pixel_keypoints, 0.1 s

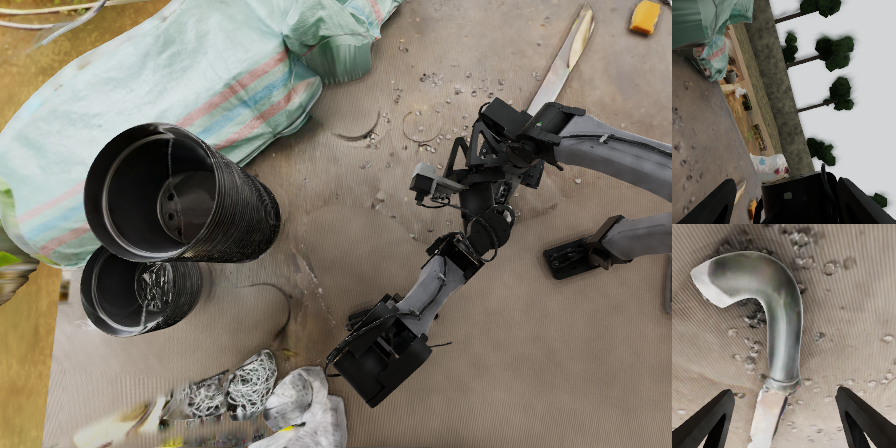R 358 -112 841, 15 13 98, -93 -32 18, 79. L 235 -153 690, -11 -99 7, 10 -8 -99, 77. Camera 944, -16 -14 -98

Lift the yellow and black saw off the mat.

R682399501688434499645416501 L640471500643359504621382496
